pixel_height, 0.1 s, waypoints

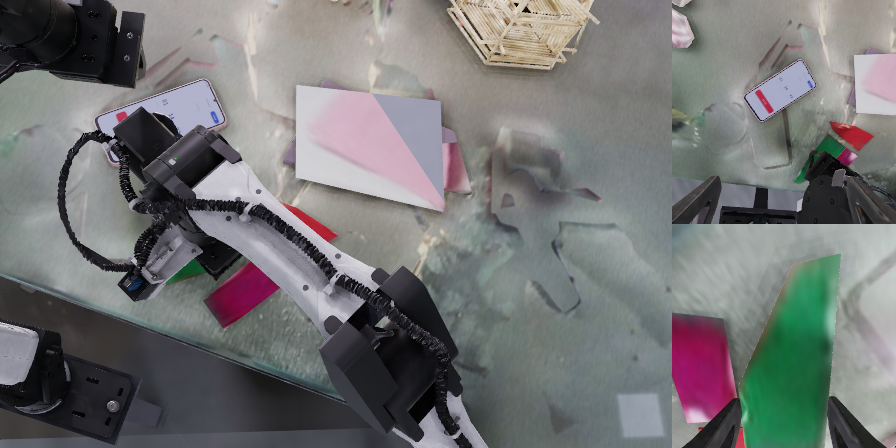R -79 821 244, -2 100 2, -72 -3 69, 60. L -184 604 362, 15 95 27, 98 -11 -13, 93. Camera 862, 9 94 31, 100 -10 0

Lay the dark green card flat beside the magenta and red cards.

R213247018499498498489 L086046281510501497501
